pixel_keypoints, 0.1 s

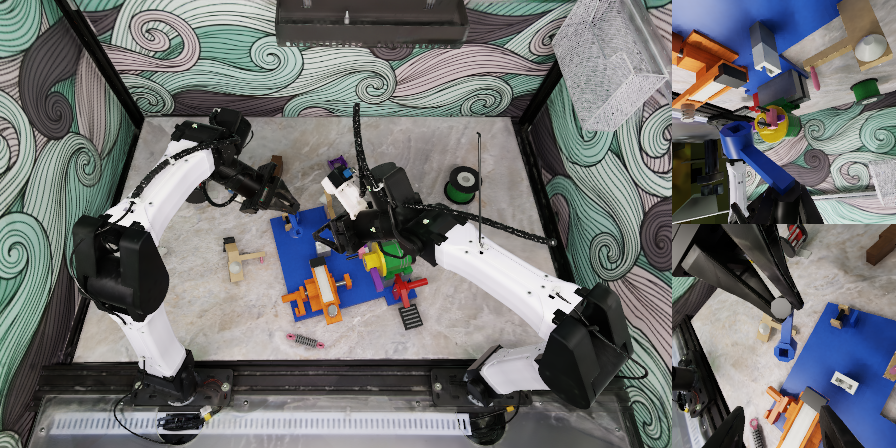R -19 12 767, -76 9 64, 57 -39 73, 50. L -89 -34 799, 74 43 51, 33 -90 28, 15. Camera 890, 1 -48 -88

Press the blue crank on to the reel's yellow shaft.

R519496509458520497479499507 L393435486447469490444482492
